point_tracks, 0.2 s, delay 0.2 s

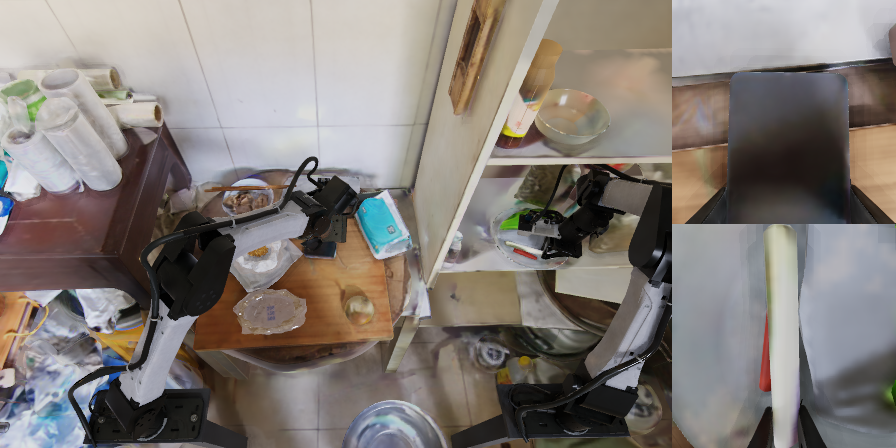R 528 72 980, -16 53 83, 32 -77 56, 15. L -34 14 978, 3 9 100, 100 5 -4, 75. Camera 842, -2 -55 -84
0: (578.1, 227.5, 0.880)
1: (545.7, 258.3, 0.970)
2: (545.9, 247.1, 0.990)
10: (318.7, 225.5, 0.859)
11: (341.3, 230.8, 0.976)
12: (303.5, 228.7, 0.980)

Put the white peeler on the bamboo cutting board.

0: (596.2, 221.4, 0.812)
1: (557.9, 249.3, 0.912)
2: (558.4, 238.9, 0.925)
10: (318.7, 204.3, 0.794)
11: (340.7, 211.9, 0.911)
12: (305.8, 210.3, 0.915)
